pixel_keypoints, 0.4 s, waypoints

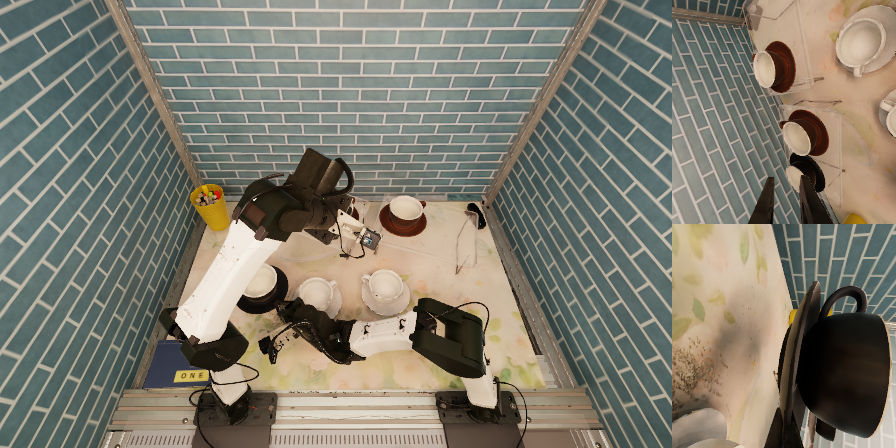R -157 218 816, -72 -29 64, -23 -76 -60, 4. L 20 -16 646, 45 3 89, -44 88 19, 18. Camera 892, 0 -65 -76

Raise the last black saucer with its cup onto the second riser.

R485638450457601454456596459 L481484499505502501514476499
